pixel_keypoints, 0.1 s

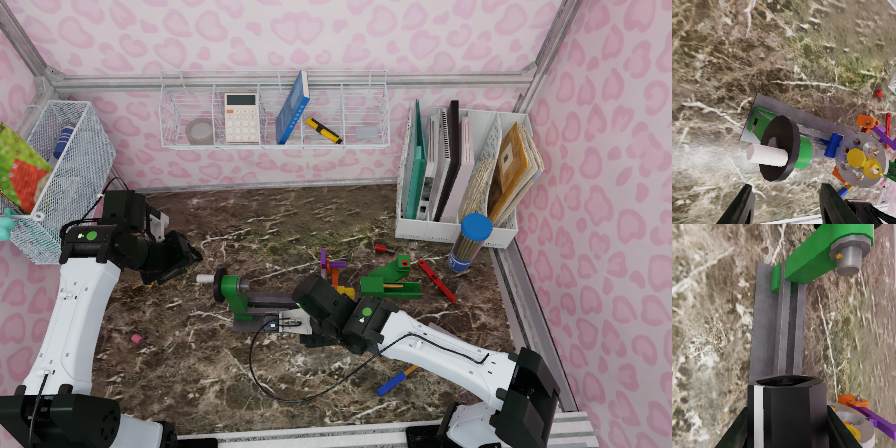R -70 194 832, -48 13 87, -3 -99 13, 45. L -305 82 827, 33 21 92, 83 -53 -18, 43. Camera 979, 0 -57 -82

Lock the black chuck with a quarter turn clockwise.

R474637530447621528447606516 L307553504364555503340588495
